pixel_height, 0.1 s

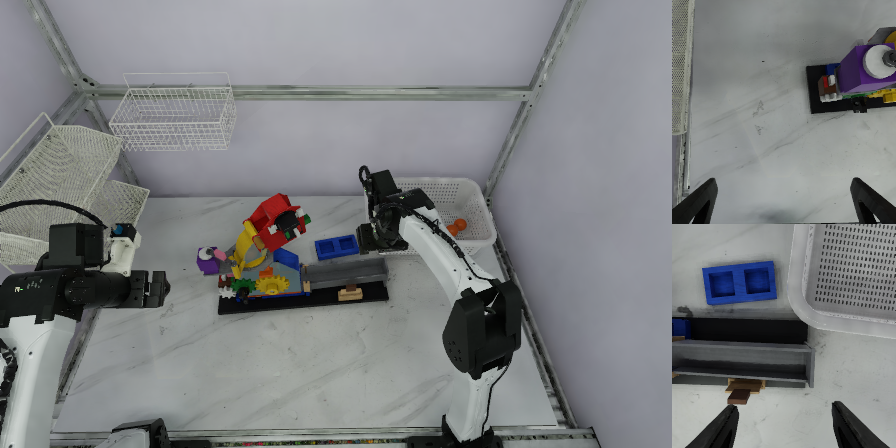R 112 711 536, -6 94 35, 99 1 15, 65. L -370 624 363, 0 86 52, 100 -1 1, 94. Camera 891, 1 76 65, 100 -1 0

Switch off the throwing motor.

R388248204506502503513 L141288267500500500501
